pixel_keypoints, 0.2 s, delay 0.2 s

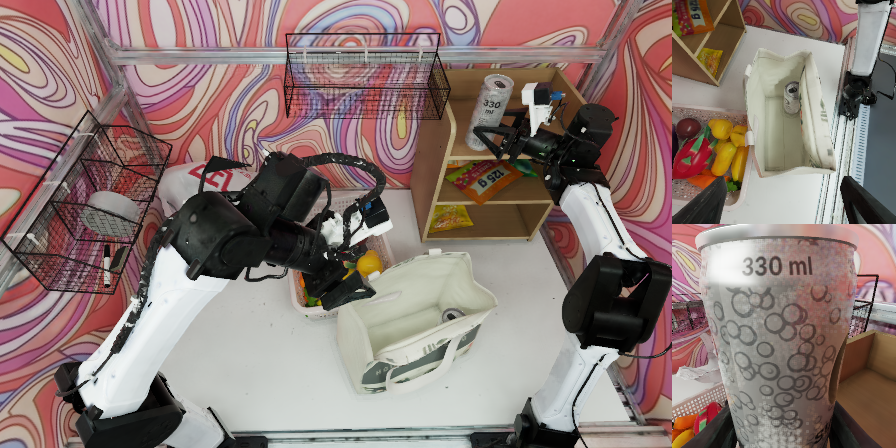R 308 -208 779, -83 -45 32, 55 -64 54, 57. L 31 65 563, 68 29 67, 30 73 -62, 81. Camera 872, -1 -65 -76

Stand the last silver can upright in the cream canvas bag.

R710437417641412428651389416 L461535500534610497510526502
